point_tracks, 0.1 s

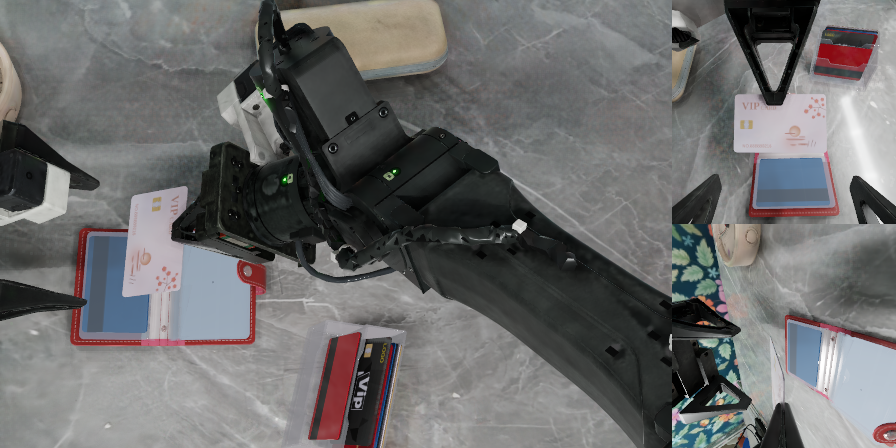R -114 4 694, -79 20 58, 61 28 74, 2. L -202 12 688, 82 19 53, -1 95 -32, 94. Camera 752, 0 -35 -94
0: (307.5, 195.0, 0.624)
1: (177.4, 225.1, 0.686)
2: (198.0, 232.9, 0.702)
10: (-97.0, 208.2, 0.624)
11: (64.0, 312.8, 0.670)
12: (80.1, 171.0, 0.707)

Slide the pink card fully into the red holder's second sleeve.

0: (297.7, 201.7, 0.635)
1: (169.2, 233.6, 0.695)
2: (188.0, 240.7, 0.710)
10: (-94.3, 215.1, 0.636)
11: (64.4, 319.9, 0.674)
12: (81.9, 179.9, 0.716)
